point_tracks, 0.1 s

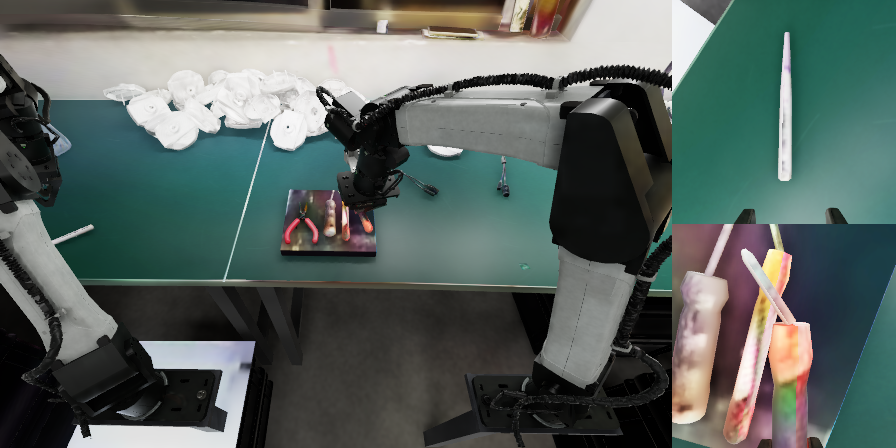R 50 -33 617, -9 45 89, 97 -18 19, 15. L -578 -55 605, -27 74 61, -57 -63 52, 32. Camera 547, -1 -63 -78
0: (372.1, 172.5, 0.510)
1: (352.5, 209.2, 0.614)
2: (368.8, 206.3, 0.620)
10: (24.6, 141.5, 0.532)
11: (45.3, 188.8, 0.618)
12: (47.2, 204.0, 0.592)

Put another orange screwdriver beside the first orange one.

0: (364.9, 168.2, 0.508)
1: (355.1, 201.8, 0.618)
2: (364.9, 201.9, 0.618)
10: (24.5, 141.4, 0.531)
11: (45.2, 188.9, 0.618)
12: (47.1, 203.9, 0.591)
